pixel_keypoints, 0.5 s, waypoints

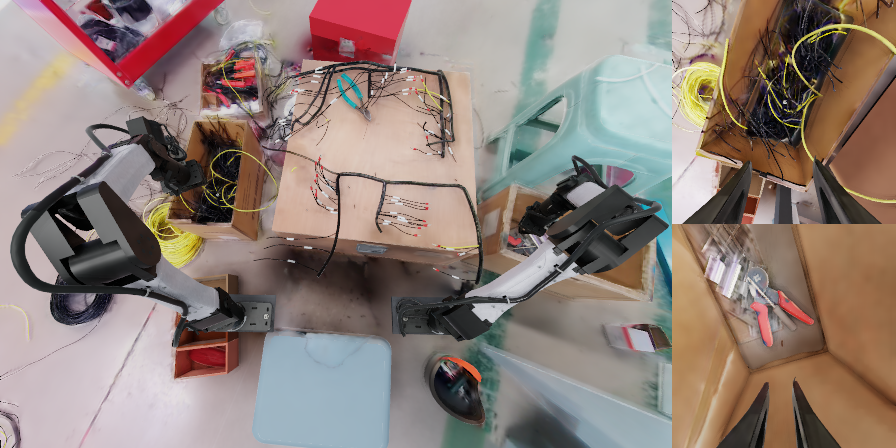R 624 16 835, 14 40 90, -63 74 -23, 20. L -415 -116 741, -7 9 99, 93 -34 10, 54. Camera 1011, 0 -28 -96

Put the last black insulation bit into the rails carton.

R737444301707465336700485331 L337424500374435501347449499
